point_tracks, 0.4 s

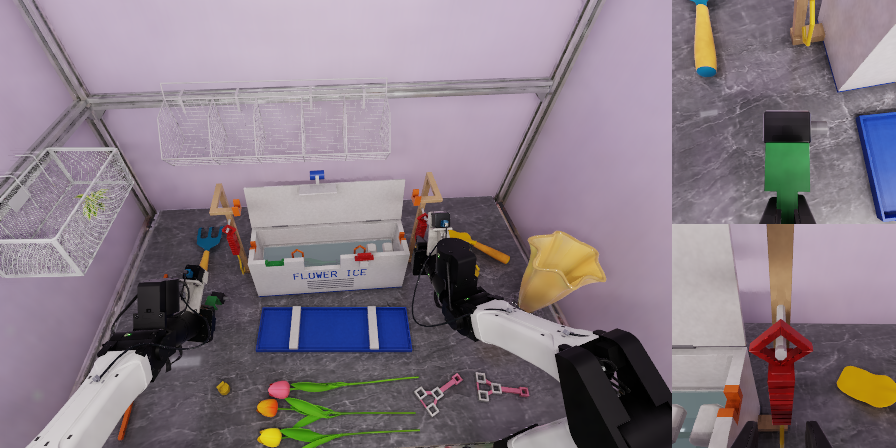R 211 38 810, -6 -50 86, 100 -6 4, 30. L -286 200 762, 9 3 100, 99 7 -9, 9. Camera 809, -1 -67 -74
0: (442.3, 272.1, 0.707)
1: (415.2, 240.9, 0.809)
2: (436.1, 239.7, 0.811)
10: (177.6, 328.7, 0.642)
11: (213.5, 314.8, 0.761)
12: (200.8, 313.5, 0.763)

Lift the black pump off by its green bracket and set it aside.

0: (442.3, 272.1, 0.707)
1: (415.0, 240.8, 0.809)
2: (436.3, 239.6, 0.811)
10: (164.9, 331.2, 0.679)
11: (204.0, 311.0, 0.794)
12: (196.2, 309.3, 0.798)
